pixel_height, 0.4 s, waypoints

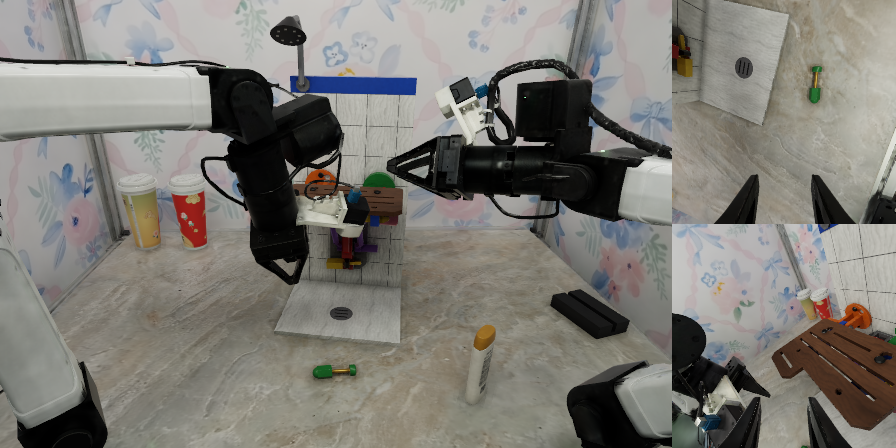R 91 157 552, -87 13 48, 48 43 76, 33. L -61 282 507, 14 95 29, 14 27 -95, 37. Camera 484, 0 40 92, 100 -1 0

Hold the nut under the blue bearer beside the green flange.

R406173322506477478501 L308306137484496514501
